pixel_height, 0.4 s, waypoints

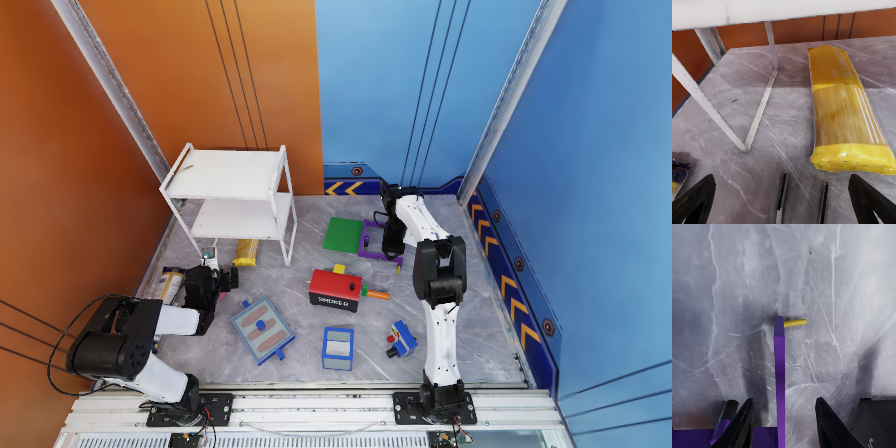R 175 794 549, 1 100 -3, -20 -2 -98, 43. L -382 808 502, -17 41 90, 98 14 13, 97. Camera 879, 0 76 64, 100 1 0

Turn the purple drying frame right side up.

R390257049503500500499 L217267072
